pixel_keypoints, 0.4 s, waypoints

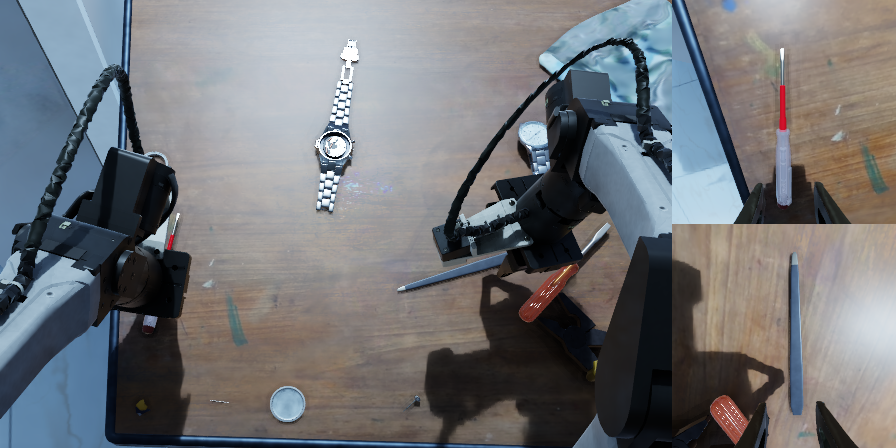R 182 34 881, -27 44 86, -29 -89 36, 36. L -194 65 849, 0 15 99, 99 15 -3, 37. Camera 868, 4 -38 -93

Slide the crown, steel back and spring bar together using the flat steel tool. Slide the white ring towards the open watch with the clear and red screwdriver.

R705473523674576526654510525 L293575527344602522297590522
